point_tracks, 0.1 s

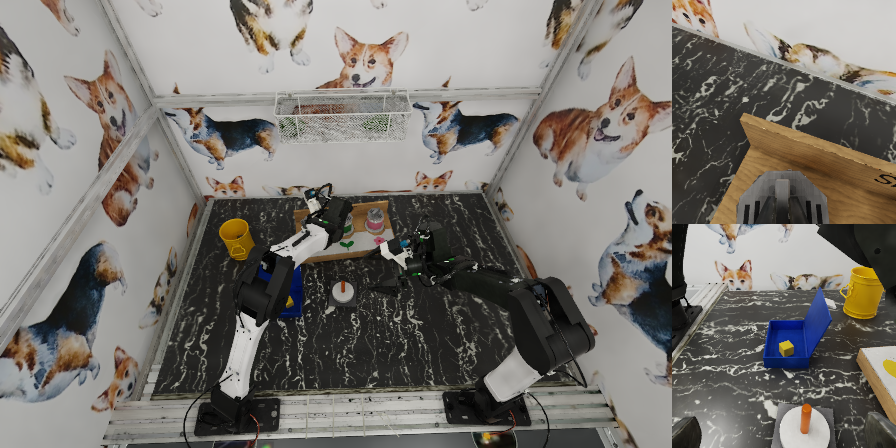R 91 128 810, -97 19 14, -6 -77 63, 90. L -82 -19 1017, -41 -24 88, 87 -38 30, 8. Camera 878, -1 -64 -77
0: (415.3, 264.4, 0.794)
1: (372.9, 290.7, 0.775)
2: (367.5, 254.7, 0.845)
10: (325.1, 227.2, 0.911)
11: (315.3, 216.8, 1.021)
12: (307.9, 219.9, 1.013)

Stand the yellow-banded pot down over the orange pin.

0: (415.4, 264.6, 0.793)
1: (372.8, 290.9, 0.775)
2: (367.5, 254.8, 0.845)
10: (324.0, 221.8, 0.891)
11: (313.0, 213.1, 1.001)
12: (307.5, 215.2, 0.994)
